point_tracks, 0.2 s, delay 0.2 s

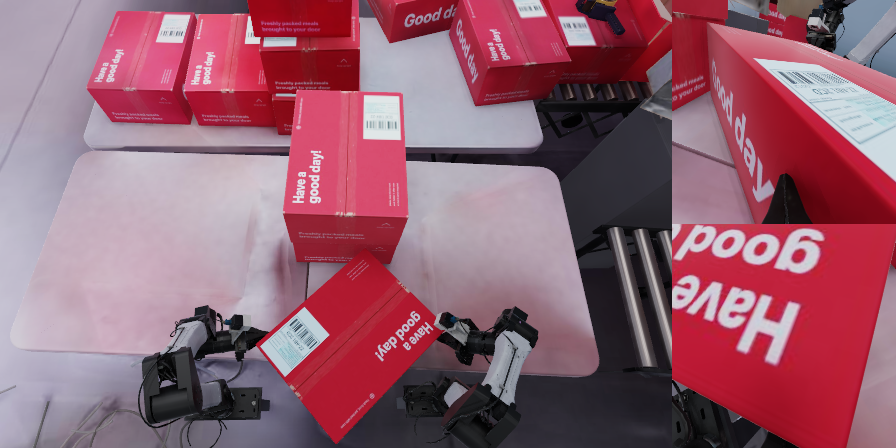R 285 313 1083, -66 13 74, 44 -73 52, 0. L -185 306 1091, 98 -8 20, 19 76 -62, 0. Camera 1248, 1 -42 -91
0: (481.6, 342.7, 0.994)
1: (439.4, 341.9, 1.077)
2: (441.6, 335.4, 1.088)
10: (223.7, 341.4, 1.067)
11: (269.1, 338.6, 1.085)
12: (268.5, 331.8, 1.097)

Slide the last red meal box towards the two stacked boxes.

0: (483.1, 335.6, 1.003)
1: (438.5, 326.1, 1.080)
2: (441.3, 319.8, 1.089)
10: (224.2, 349.2, 1.053)
11: (270.0, 350.7, 1.074)
12: (269.8, 344.1, 1.088)
